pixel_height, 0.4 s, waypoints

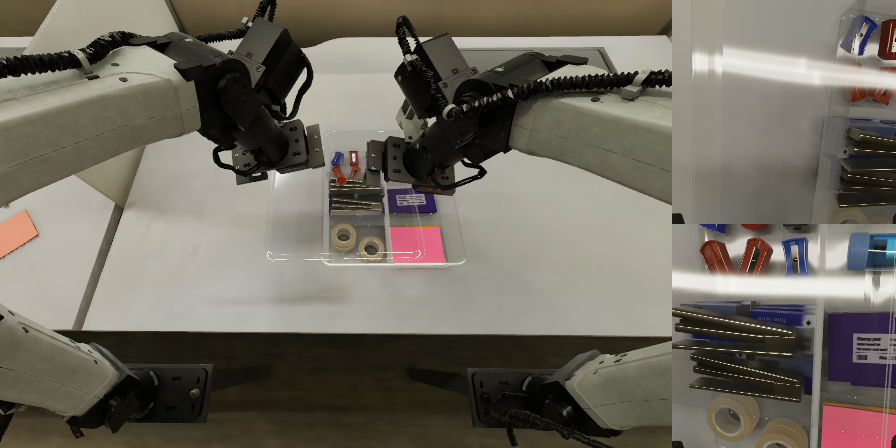R 94 426 272, -26 94 21, 96 26 3, 94. L -82 420 299, 17 95 26, 97 -21 10, 94. Camera 548, -1 91 42, 100 1 0

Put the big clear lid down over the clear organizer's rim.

R428180142506496509501 L337166136501502496499
